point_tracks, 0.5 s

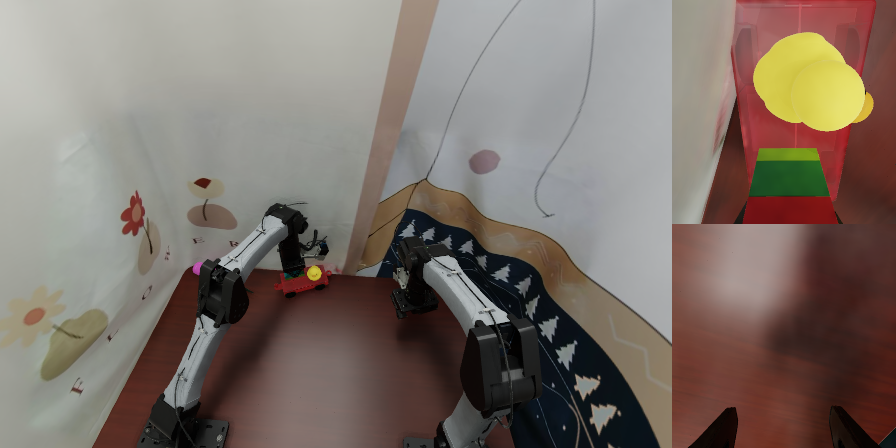R 202 245 800, 0 70 71, 97 -18 18, 58. L -135 151 939, 0 70 71, 30 68 -67, 31. Camera 865, 1 -70 -72
0: (418.1, 289.2, 0.714)
1: (396.1, 316.3, 0.793)
2: (422.5, 309.7, 0.806)
10: (290.0, 246.9, 0.853)
11: (295.8, 277.2, 0.922)
12: (292.7, 264.7, 0.956)

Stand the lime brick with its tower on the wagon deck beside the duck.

0: (418.2, 289.2, 0.714)
1: (396.2, 316.2, 0.793)
2: (422.4, 309.6, 0.807)
10: (291.5, 251.8, 0.867)
11: (295.6, 280.8, 0.936)
12: (293.3, 271.8, 0.962)
